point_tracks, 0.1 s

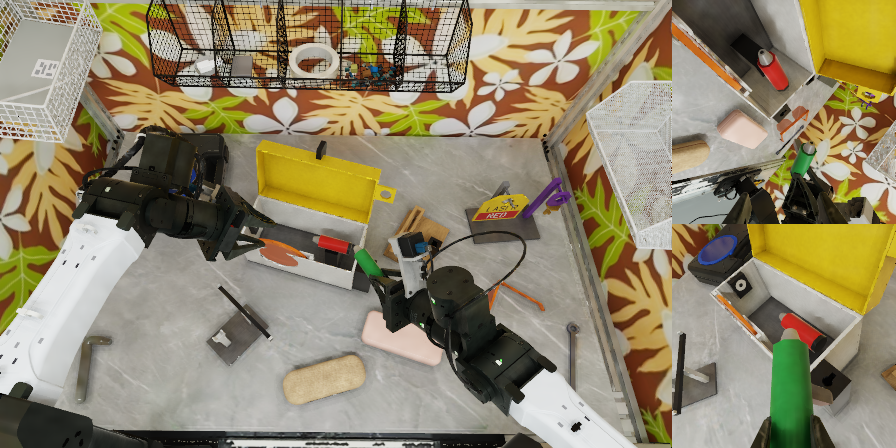R 74 92 670, -56 -33 76, 83 -30 48, 24. L -120 14 657, 71 18 68, 50 -81 -31, 38. Camera 834, 1 -46 -89
0: (432.7, 314.2, 0.579)
1: (369.5, 283.1, 0.659)
2: (389.5, 273.6, 0.680)
10: (194.0, 218.7, 0.575)
11: (271.1, 218.0, 0.648)
12: (255.6, 246.4, 0.666)

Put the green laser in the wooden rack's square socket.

0: (451.2, 324.9, 0.579)
1: (398.6, 276.5, 0.662)
2: (408.0, 274.7, 0.672)
10: (178.2, 223.7, 0.563)
11: (254.6, 224.1, 0.646)
12: (234.7, 247.4, 0.667)
